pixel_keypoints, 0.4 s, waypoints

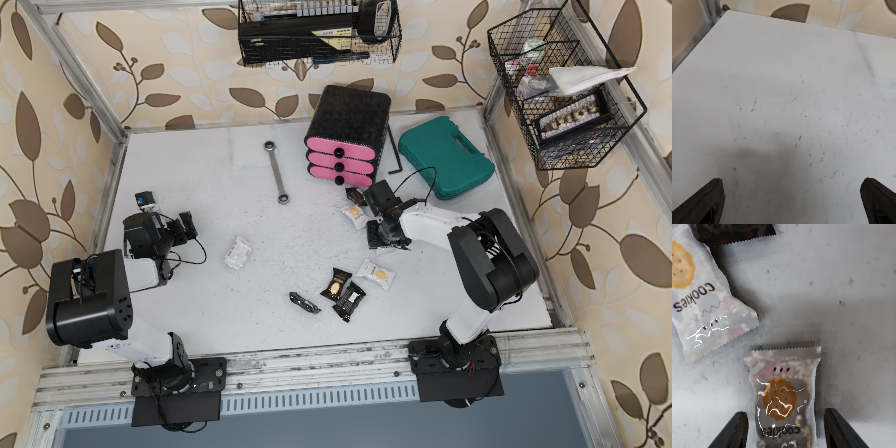R 124 35 1061, -2 18 98, 99 -10 4, 47. L -424 -10 1050, -12 -47 87, 97 -25 0, 90. Camera 969, -1 -50 -87

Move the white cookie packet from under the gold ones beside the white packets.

R556510503534525503563520503 L323530500
